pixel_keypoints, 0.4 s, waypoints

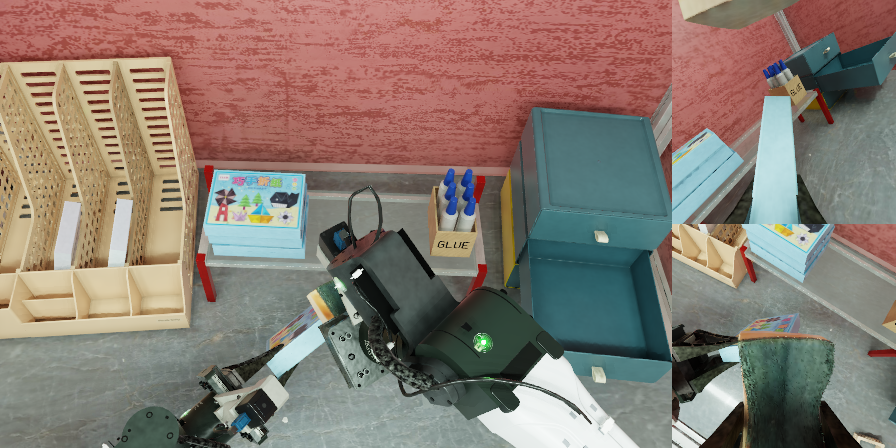R 23 112 691, -29 7 95, 85 -44 29, 48. L -66 167 789, 71 -58 40, 61 79 7, 25. Camera 925, 2 -58 -82

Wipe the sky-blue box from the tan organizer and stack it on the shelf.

R613660504531693488566631497 L369813509451718500441707522
